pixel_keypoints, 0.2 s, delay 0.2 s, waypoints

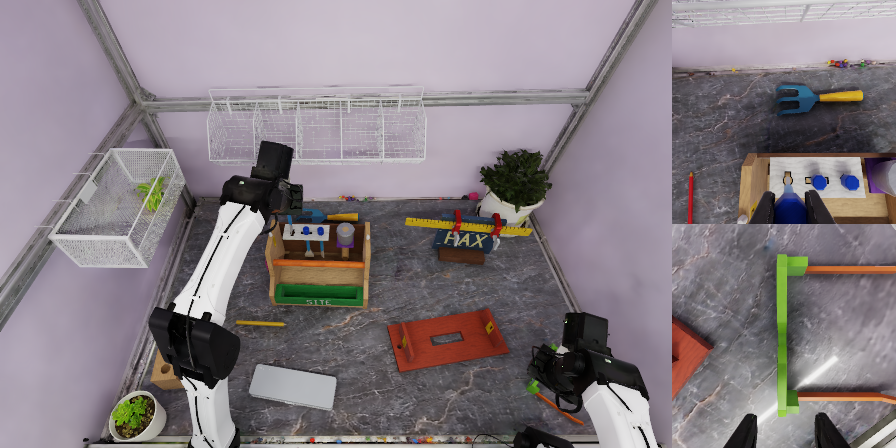R 458 329 744, 22 41 88, 75 51 -42, 34. L -119 -56 815, 5 -3 100, 100 3 -4, 16. Camera 872, -2 -64 -77

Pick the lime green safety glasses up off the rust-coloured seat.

R723722542691711537718739534 L440466511455468510447468509
